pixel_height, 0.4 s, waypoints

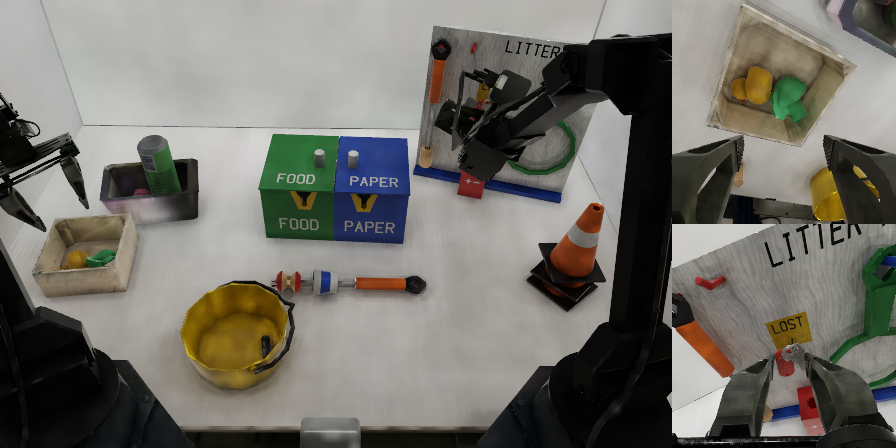R 264 502 804, 29 17 94, 90 29 -33, 34. L -439 562 602, 29 95 -13, 83 -18 52, 65. Camera 697, 0 70 72, 100 0 0

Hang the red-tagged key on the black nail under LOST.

R485109195500500500494 L063213135500500500501
